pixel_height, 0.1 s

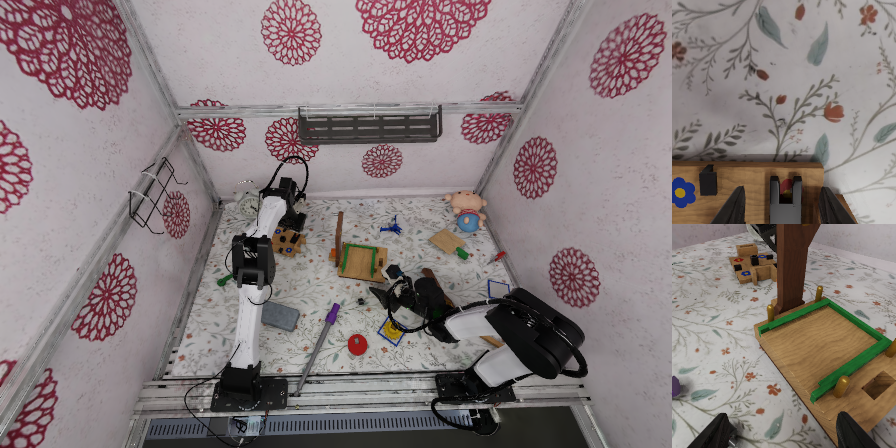R 128 797 422, -68 35 65, 69 0 73, 60. L -166 837 686, 10 96 28, 93 1 -37, 43. Camera 891, -1 77 64, 100 1 0

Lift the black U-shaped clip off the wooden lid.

R379283094500500500501 L298232028495500501501
